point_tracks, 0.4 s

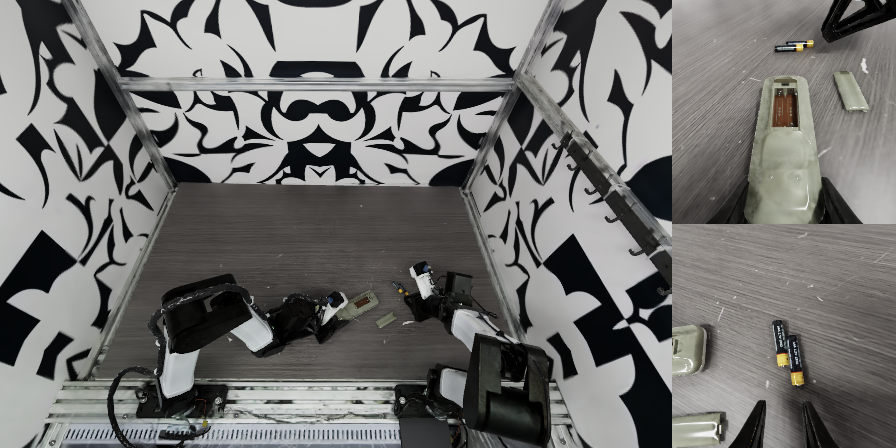R 219 217 905, -38 3 92, 90 -22 38, 25. L 13 260 891, 76 -3 65, 49 69 -54, 50. Camera 871, 1 -62 -78
0: (439.8, 307.7, 0.794)
1: (405.0, 301.0, 0.896)
2: (417.7, 296.2, 0.913)
10: (306.0, 324.9, 0.813)
11: (346.6, 325.3, 0.873)
12: (334.6, 304.8, 0.910)

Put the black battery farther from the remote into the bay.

0: (439.0, 305.3, 0.806)
1: (404.2, 294.3, 0.907)
2: (416.1, 287.1, 0.922)
10: (306.0, 324.9, 0.813)
11: (345.6, 323.6, 0.876)
12: (335.5, 306.3, 0.907)
